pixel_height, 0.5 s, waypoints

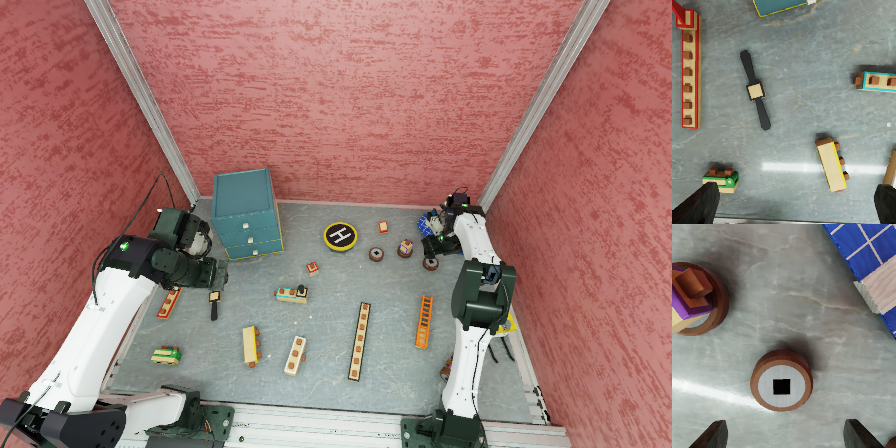R 334 821 553, -4 98 18, 97 -1 24, 71. L -306 638 357, 1 93 36, 100 1 -5, 94. Camera 896, 1 77 64, 100 -1 0

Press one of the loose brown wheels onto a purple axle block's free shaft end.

R433259040498500500499 L206278258500500500500
